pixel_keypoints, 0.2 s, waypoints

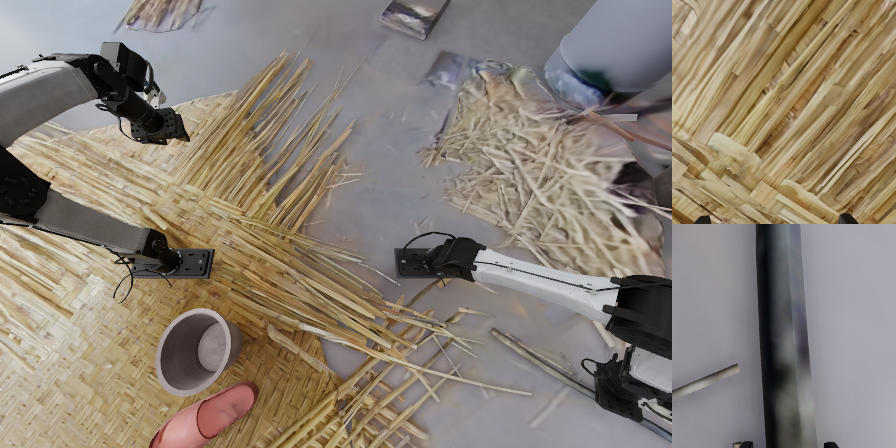R 706 460 602, 36 73 59, -52 68 -52, 32. L -455 -239 652, -6 12 99, 98 -19 8, 59. Camera 746, 0 -36 -93

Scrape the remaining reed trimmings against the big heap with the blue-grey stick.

R768703573748718562749728591 L308337499357371500324378499
